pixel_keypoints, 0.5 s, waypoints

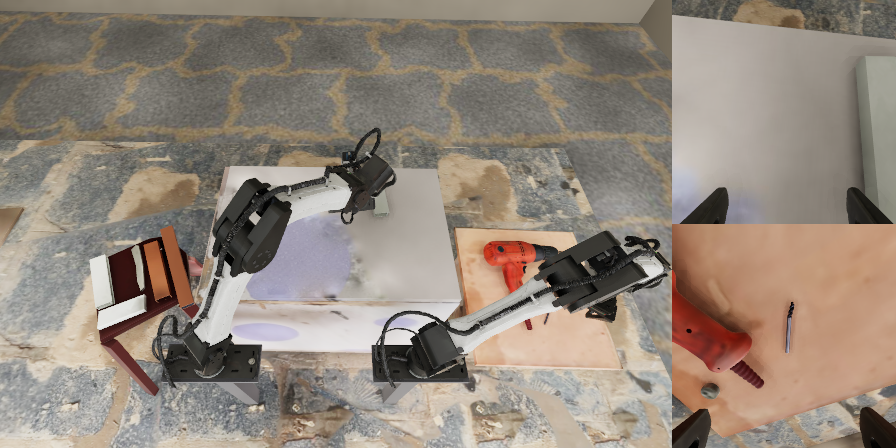R 613 208 956, -8 52 85, 85 49 -21, 93. L 33 -70 989, -7 -7 99, 99 -9 6, 73. Camera 1007, 2 -55 -84

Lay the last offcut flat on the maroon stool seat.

R765594500711601501755637499 L544456509550448507519452506
